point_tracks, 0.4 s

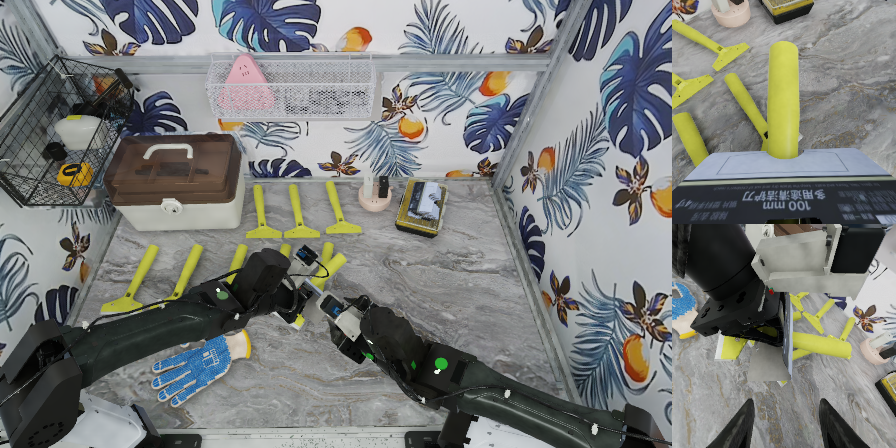R 9 172 758, -54 -27 80, 61 -78 15, 50. L -65 142 840, 51 2 86, 71 55 -44, 23. Camera 883, 0 -63 -78
0: (379.4, 344.3, 0.663)
1: (329.7, 327.2, 0.753)
2: (351.6, 297.9, 0.763)
10: (269.0, 297.7, 0.737)
11: (312.5, 296.2, 0.831)
12: (299.1, 284.0, 0.850)

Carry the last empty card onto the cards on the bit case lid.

0: (375.5, 338.4, 0.674)
1: (327.0, 316.9, 0.763)
2: (349.2, 288.8, 0.768)
10: (269.0, 297.7, 0.737)
11: (309.0, 292.9, 0.836)
12: (302.7, 287.1, 0.845)
